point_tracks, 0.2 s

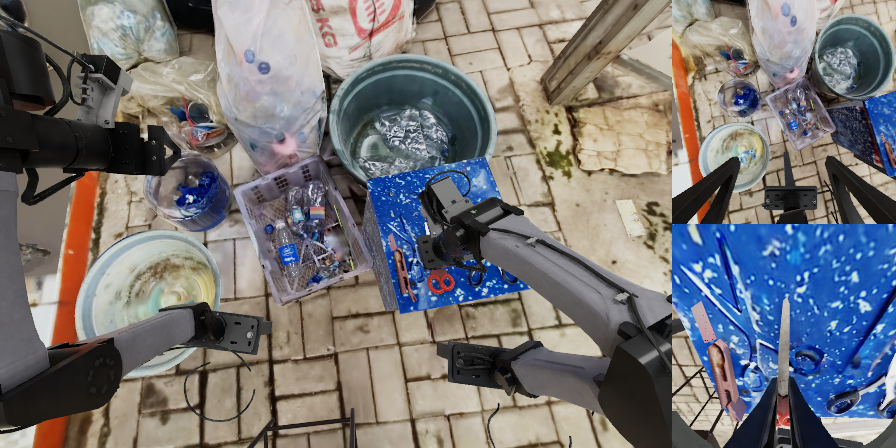R 219 71 683, 4 29 96, 98 -20 2, 12. L -301 -116 491, 12 -17 98, 99 7 -11, 92. Camera 713, -6 -30 -95
0: (452.8, 243.8, 0.568)
1: (428.1, 257.6, 0.682)
2: (442.3, 254.6, 0.683)
10: (75.2, 144.9, 0.374)
11: (179.7, 152.5, 0.485)
12: (114.7, 149.3, 0.498)

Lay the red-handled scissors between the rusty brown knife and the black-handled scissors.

0: (451.0, 244.6, 0.579)
1: (430.7, 257.7, 0.694)
2: (439.4, 255.9, 0.694)
10: (75.2, 144.9, 0.374)
11: (179.7, 152.5, 0.485)
12: (114.7, 149.3, 0.497)
